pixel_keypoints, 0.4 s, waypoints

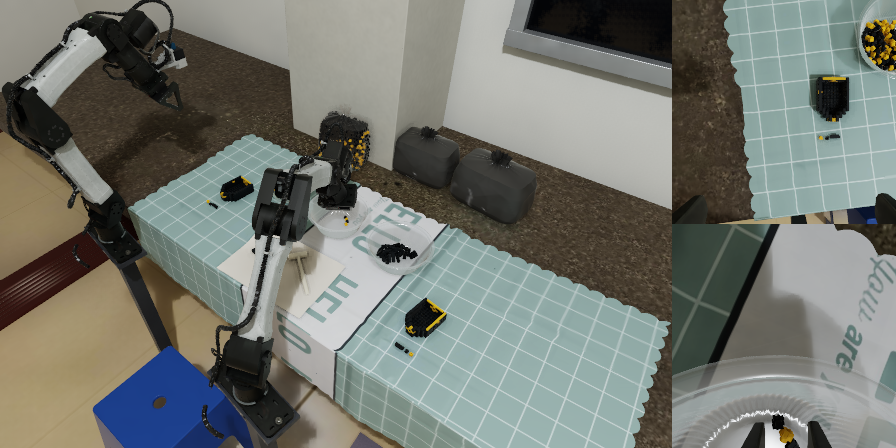R 27 -50 1330, 28 34 90, 95 5 -32, 23. L -443 -329 1238, 33 43 84, 71 47 -53, 94. Camera 921, 0 -73 -69

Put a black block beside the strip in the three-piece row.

R497466522500494518516495517 L303268500346326500323305500
